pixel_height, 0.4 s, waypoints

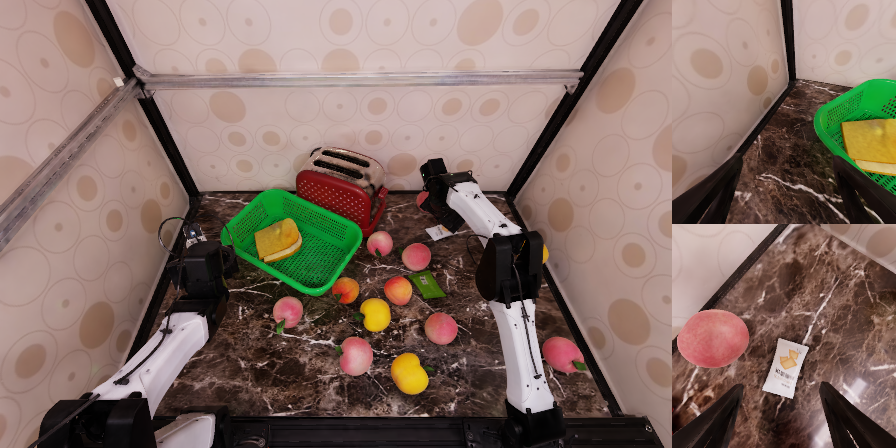R 335 715 617, 38 86 35, 62 5 -78, 78. L -329 623 412, -49 42 77, 87 14 48, 91. Camera 800, 0 77 64, 100 0 0

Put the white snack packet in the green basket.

R445224050495497495499 L202257177
